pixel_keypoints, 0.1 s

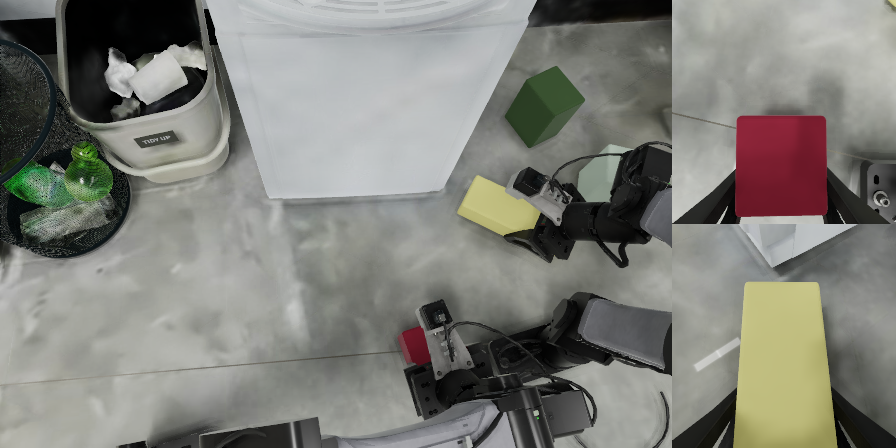R 307 -6 775, -51 -2 86, 50 -82 28, 67. L 142 199 673, -13 -10 99, 95 -30 10, 63. Camera 745, 0 -35 -94

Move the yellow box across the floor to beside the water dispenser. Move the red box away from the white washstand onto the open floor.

R749500504663537485687461504 L624762521622681519554717511
